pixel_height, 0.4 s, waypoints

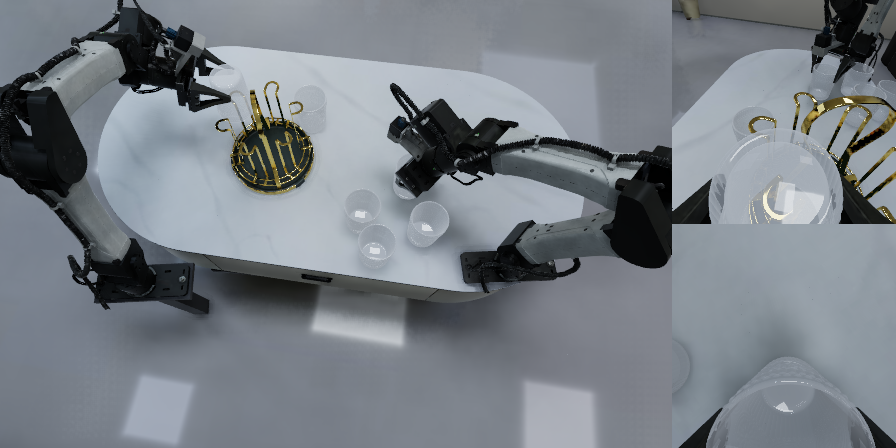R 154 772 408, -31 91 28, 69 1 73, 76. L -235 651 547, 96 27 -1, 0 -5 -100, 70. Camera 854, -1 94 35, 100 2 0

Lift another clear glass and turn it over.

R411161121504498512493 L234098157508501502493
